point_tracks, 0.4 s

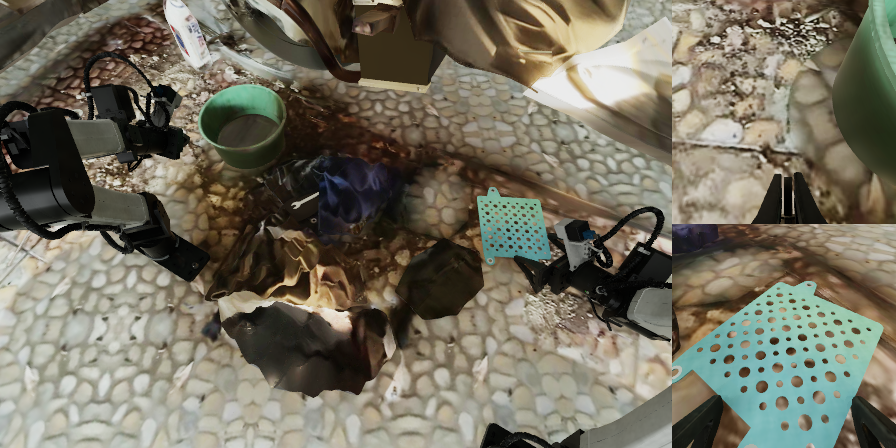R 422 53 764, -46 -45 77, 85 -46 23, 94. L -364 -203 867, 26 -24 93, 94 29 -18, 9. Camera 718, -2 -47 -88
0: (593.7, 281.9, 0.673)
1: (516.6, 262.3, 0.751)
2: (556.0, 236.2, 0.778)
10: (145.7, 140.2, 0.754)
11: (188.7, 140.3, 0.864)
12: (178.1, 137.2, 0.869)

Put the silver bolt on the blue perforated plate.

0: (576.3, 275.8, 0.689)
1: (502.5, 259.7, 0.770)
2: (540.4, 235.1, 0.800)
10: (145.7, 140.1, 0.754)
11: (188.2, 140.1, 0.864)
12: (178.6, 137.4, 0.869)
